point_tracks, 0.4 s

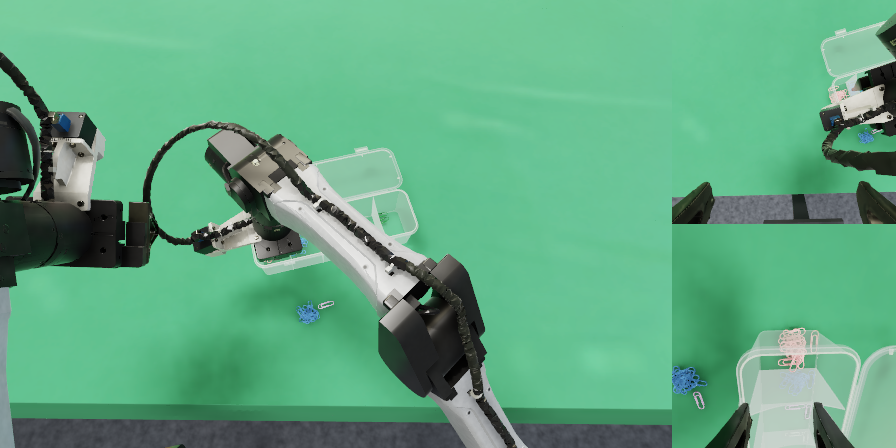R -99 30 753, -10 37 92, -27 -90 33, 43. L -255 6 529, 1 -2 100, 100 3 -1, 93. Camera 779, 0 -44 -90
0: (272.3, 213.5, 0.642)
1: (278.8, 261.1, 0.743)
2: (269.8, 224.8, 0.764)
10: (41.0, 234.1, 0.409)
11: (159.3, 231.0, 0.529)
12: (59.1, 227.9, 0.530)

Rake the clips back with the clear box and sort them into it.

0: (286.6, 244.4, 0.608)
1: (299.1, 295.5, 0.704)
2: (282.9, 251.8, 0.731)
10: (41.0, 234.1, 0.409)
11: (159.3, 230.9, 0.528)
12: (59.1, 227.8, 0.530)
